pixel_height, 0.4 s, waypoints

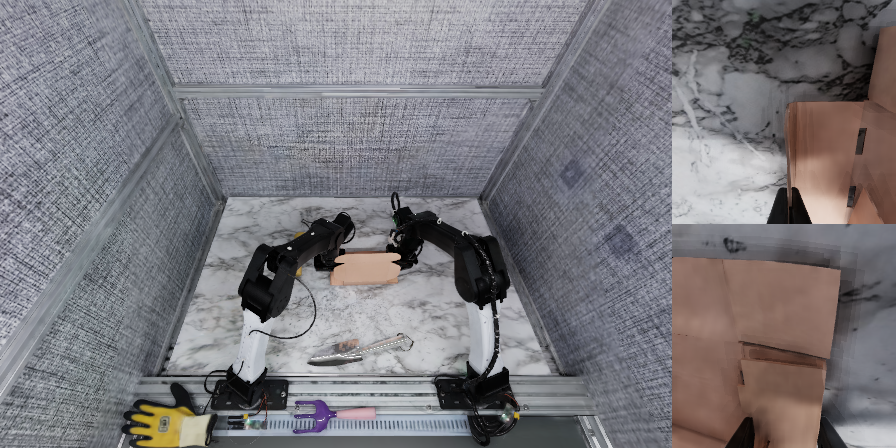R 197 862 507, -27 96 -8, 96 28 3, 37. L -22 846 494, -1 99 12, 100 1 4, 2. Camera 881, 0 77 64, 100 0 0

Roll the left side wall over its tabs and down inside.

R391269018501499488499 L330269035501499500498
